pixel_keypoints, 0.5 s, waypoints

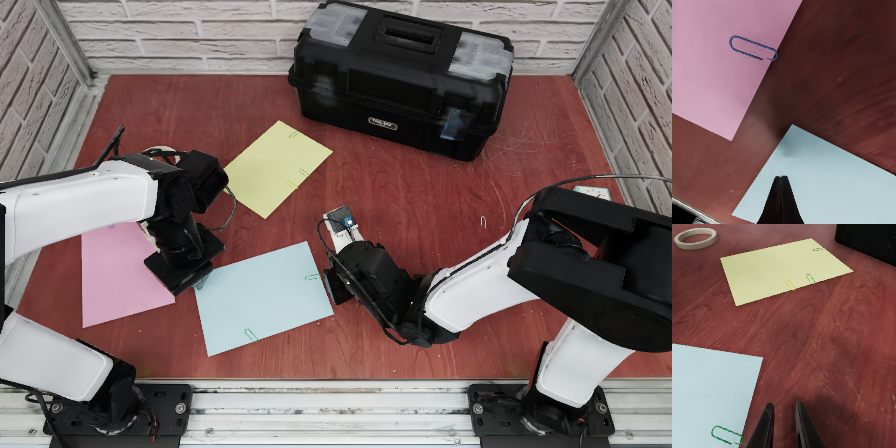R 0 49 760, -42 -35 83, 87 -41 27, 18. L -228 96 731, -4 60 80, 67 -57 46, 0. Camera 707, 0 -53 -85

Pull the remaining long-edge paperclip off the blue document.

R473717414418675404439646414 L344525500367581500357593500
